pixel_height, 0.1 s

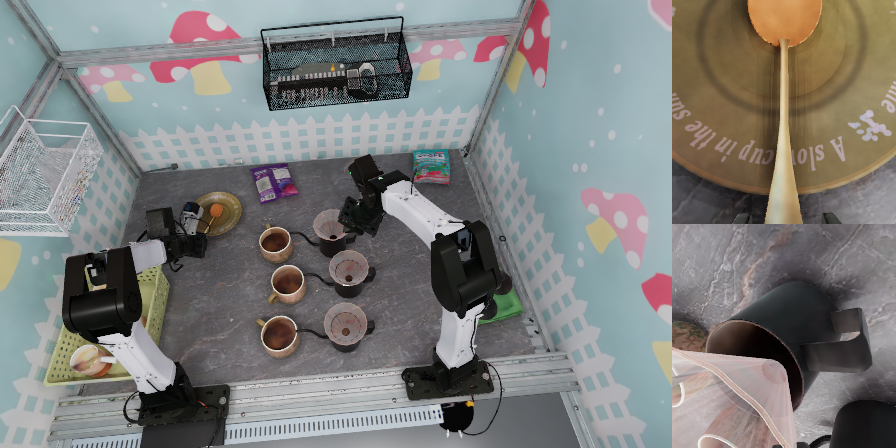R 14 804 510, -41 90 13, 85 43 -31, 6. L -412 905 541, 12 79 60, 98 -1 -18, 32. Camera 933, -2 84 55, 100 2 0

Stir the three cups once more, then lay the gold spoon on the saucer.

R346231108503500501494 L202240026500499500495
